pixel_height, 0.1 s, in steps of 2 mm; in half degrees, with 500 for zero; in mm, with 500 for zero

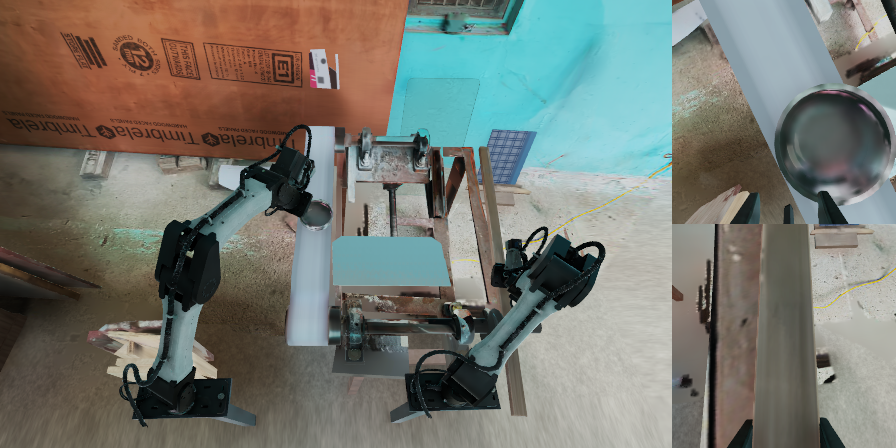R 535 1064 477, 10 76 64, 99 -3 -12, 34. L -89 854 575, 19 90 39, 89 1 -45, 34. Camera 1804, 1 86 51, 100 -2 0

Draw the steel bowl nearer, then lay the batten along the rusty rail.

R492269368502494505466 L299205474500500500501
